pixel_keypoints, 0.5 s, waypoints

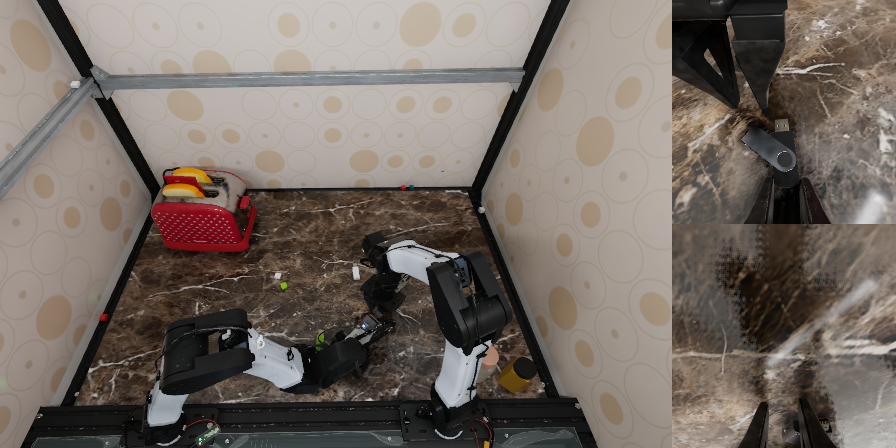R 111 235 915, -10 72 69, 72 53 -45, 23. L 79 301 865, 59 -10 80, 70 55 -45, 18. Camera 867, 0 -65 -76

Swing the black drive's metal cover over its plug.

R538581509526614506536626510 L505702495536679496528667492
